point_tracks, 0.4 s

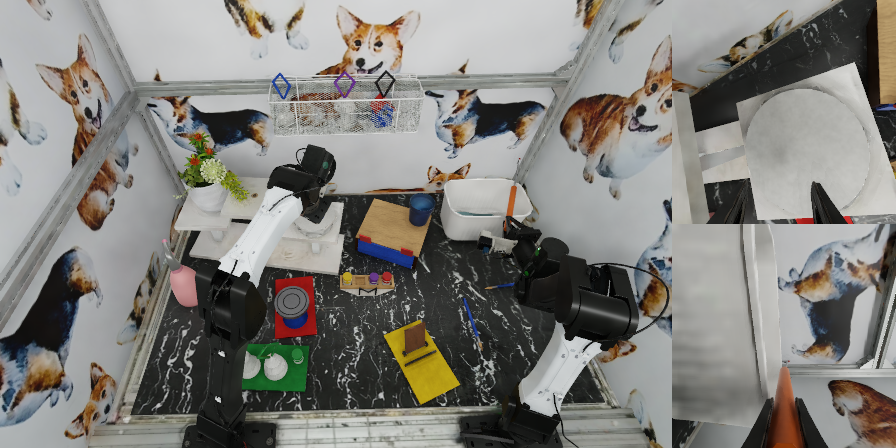R 479 -6 956, -8 -74 67, 2 -68 -74, 16. L -73 -43 892, -5 10 99, 87 49 0, 44. Camera 884, -1 -65 -76
0: (527.8, 256.2, 0.876)
1: (505.8, 226.1, 0.970)
2: (510.8, 217.4, 0.943)
10: (306.6, 199.5, 0.773)
11: (318.7, 213.3, 0.892)
12: (297.4, 201.3, 0.892)

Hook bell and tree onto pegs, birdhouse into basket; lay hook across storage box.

0: (527.3, 256.9, 0.879)
1: (506.3, 225.1, 0.967)
2: (509.1, 220.2, 0.952)
10: (306.6, 199.5, 0.773)
11: (318.7, 213.3, 0.892)
12: (297.3, 201.3, 0.892)
